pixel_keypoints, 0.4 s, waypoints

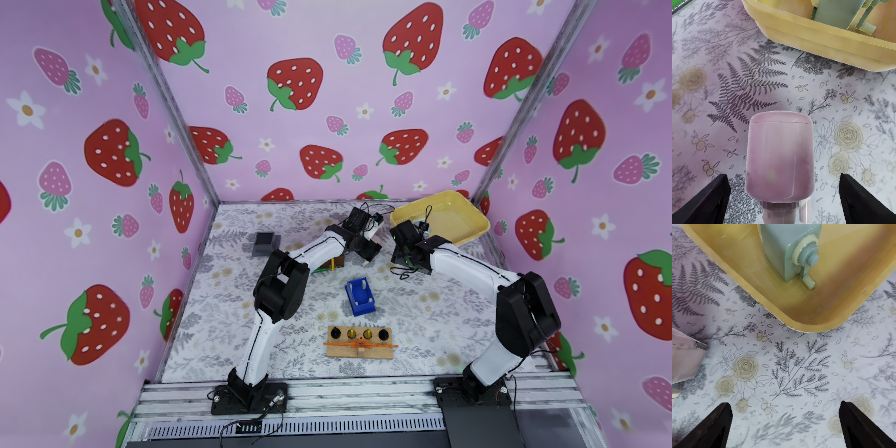R 255 116 928, 21 14 97, 92 30 -24, 77. L 115 77 1004, 45 17 87, 69 56 -47, 78. Camera 911, 0 -64 -77

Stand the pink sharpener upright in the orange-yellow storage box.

R578551500560544501592560499 L523528537546545532524520534
